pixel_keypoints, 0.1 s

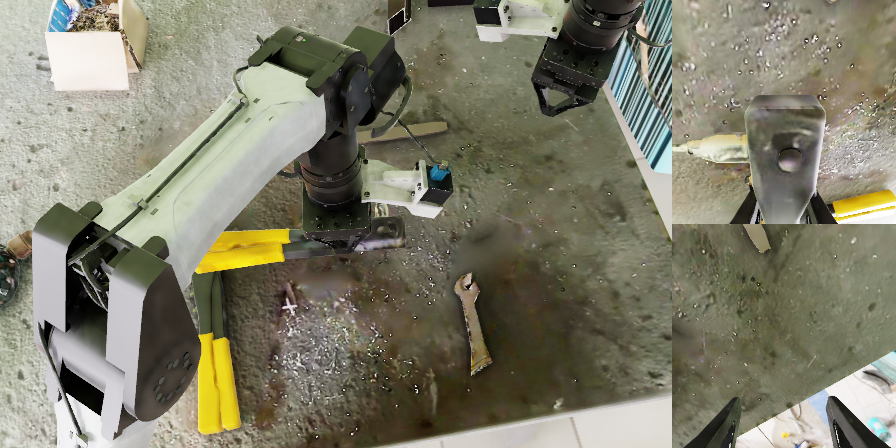R 249 -155 722, -1 40 92, 43 -82 37, 63. L 9 11 720, 11 54 84, 1 84 -54, 30. Camera 718, -14 -46 -88

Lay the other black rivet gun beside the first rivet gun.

R763180500709337499734251501 L473396448495502474489480450
